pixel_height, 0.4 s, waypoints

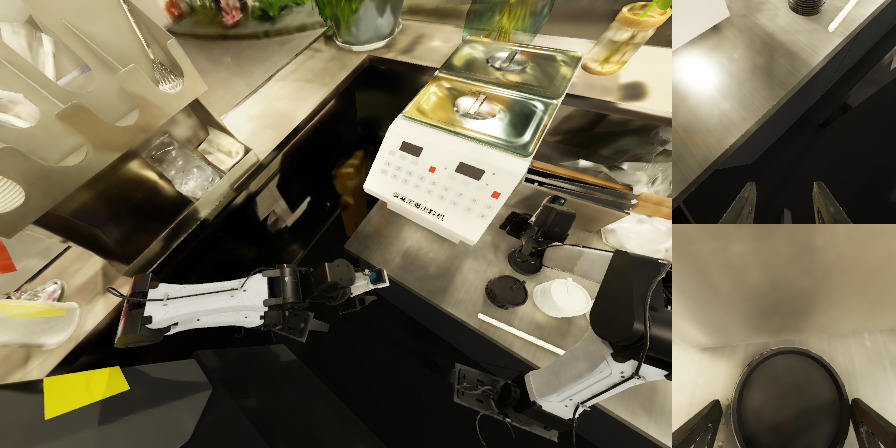R 515 709 321, 44 66 60, 80 1 -60, 93. L 0 600 112, 68 73 10, 14 0 -99, 42. Camera 729, -13 88 46, 99 15 0

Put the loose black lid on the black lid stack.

R527227014497501501501 L370290128500501500501
